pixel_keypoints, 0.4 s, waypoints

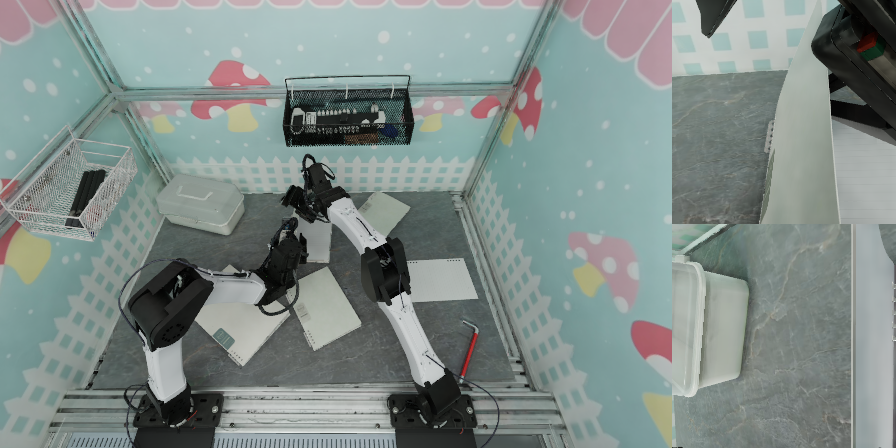R -145 -56 1003, -63 7 77, 69 51 52, 74. L -138 39 946, -4 -55 83, 100 2 6, 56. Camera 882, -1 -64 -77

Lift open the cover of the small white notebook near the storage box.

R475465500440457490464482502 L455557510469520508448519510
